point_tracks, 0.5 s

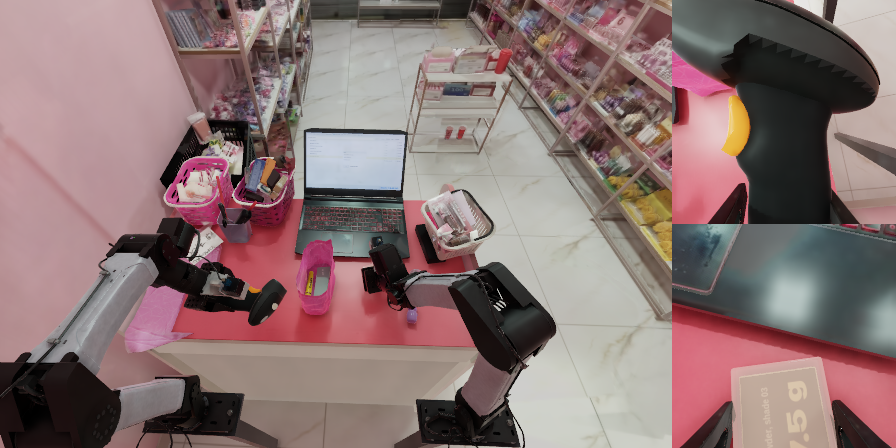R 121 147 898, -12 -1 99, 98 -17 12, 64. L -239 173 697, 54 49 68, -21 86 -46, 51. Camera 804, -2 -64 -77
0: (388.3, 280.8, 0.779)
1: (362.8, 275.6, 0.893)
2: (389.8, 270.2, 0.904)
10: (188.3, 279.0, 0.616)
11: (227.7, 313.2, 0.681)
12: (239.0, 283.4, 0.714)

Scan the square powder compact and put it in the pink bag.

0: (392.2, 262.4, 0.707)
1: (368.5, 274.9, 0.815)
2: (391.7, 259.1, 0.831)
10: (188.3, 279.0, 0.616)
11: (228.1, 312.1, 0.682)
12: (238.6, 284.4, 0.712)
